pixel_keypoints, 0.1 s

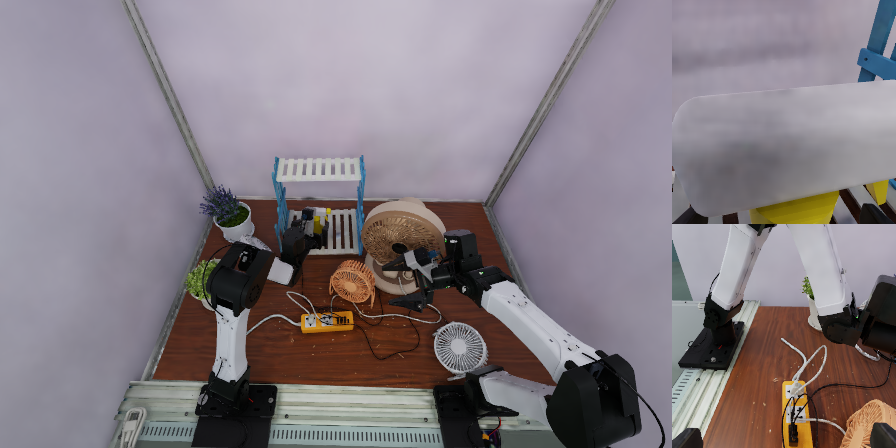R 129 145 693, -98 18 10, -7 -75 65, 87. L -69 -5 1004, 32 -62 71, 95 24 -22, 79. Camera 883, -1 -65 -76

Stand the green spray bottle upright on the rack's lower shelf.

R604578500558623496550560503 L466536491494506491464495493
